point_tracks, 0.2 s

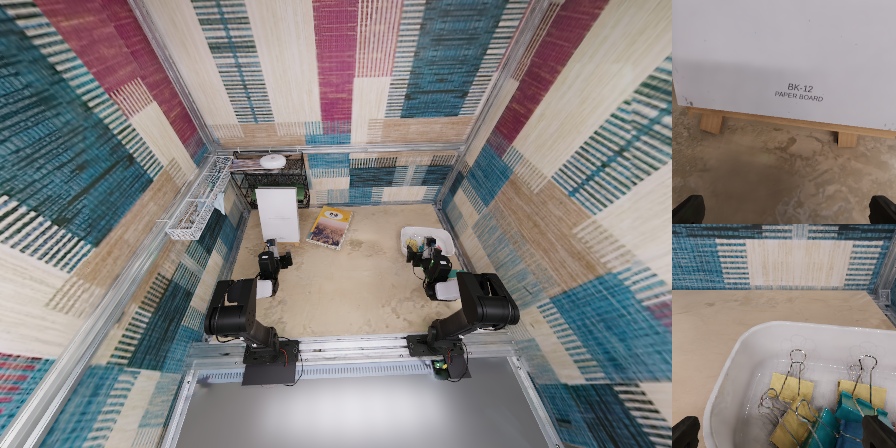R 380 107 924, -1 -59 81, 100 -3 -1, 89. L -268 136 951, -6 -40 91, 99 -12 2, 89. Camera 901, -2 -63 -78
0: (429.2, 267.4, 0.827)
1: (407.3, 247.7, 0.925)
2: (431.1, 247.0, 0.923)
10: (273.4, 268.3, 0.841)
11: (290.5, 251.6, 0.952)
12: (267.5, 254.4, 0.950)

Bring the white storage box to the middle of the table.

0: (427.9, 267.6, 0.825)
1: (411.0, 250.2, 0.932)
2: (426.3, 250.1, 0.928)
